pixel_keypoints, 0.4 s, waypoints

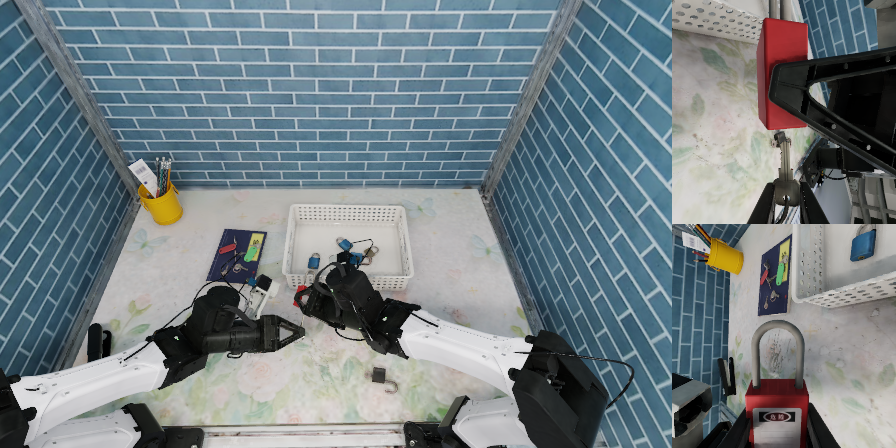R -64 163 785, -67 -2 74, 65 48 59, 38. L -81 224 752, 86 10 51, 51 -32 -80, 18. Camera 868, 1 -64 -77

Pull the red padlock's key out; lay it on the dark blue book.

R509631503469614520475619490 L402673503462670503455672497
